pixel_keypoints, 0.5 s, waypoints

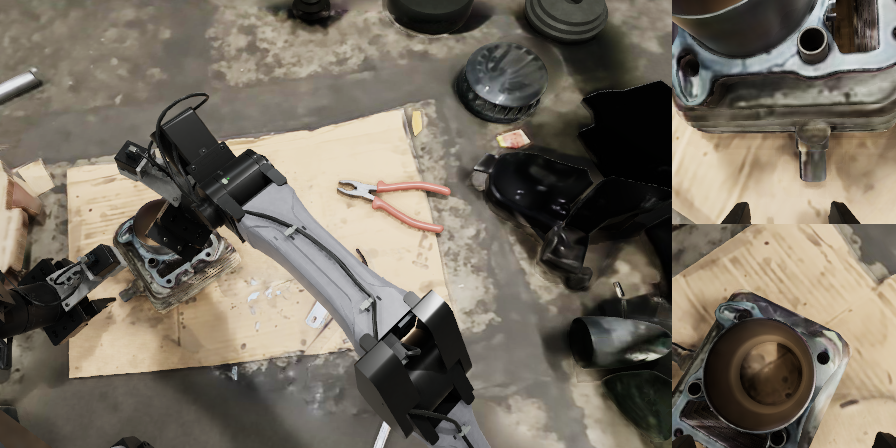R -220 -19 741, -55 10 83, 41 -83 37, 92. L -350 97 767, 32 -8 95, 58 80 -13, 43. Camera 821, 0 -40 -91

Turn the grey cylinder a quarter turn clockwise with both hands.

R368464510317531505356434506 L201627509284622504264575506
